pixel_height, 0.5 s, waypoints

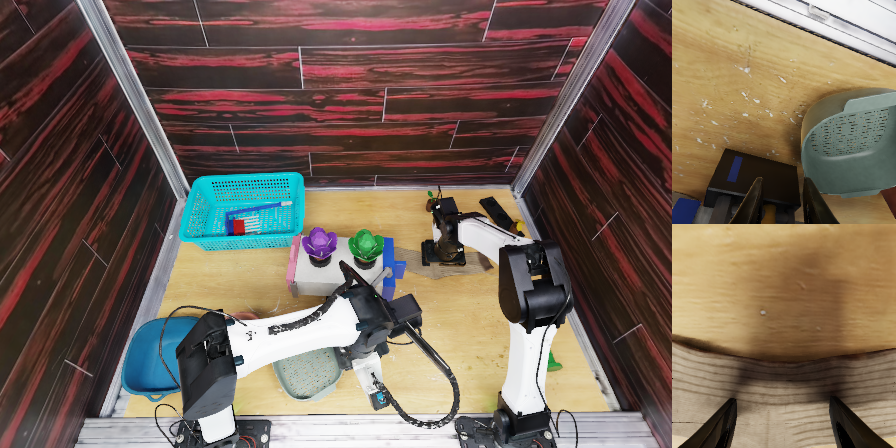R 287 865 554, 1 98 22, 100 -1 -4, 65. L 34 759 254, -5 99 10, -94 -1 -33, 29. Camera 882, -1 78 63, 100 1 0

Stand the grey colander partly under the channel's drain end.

R439273001489498499501 L351355110501517520501
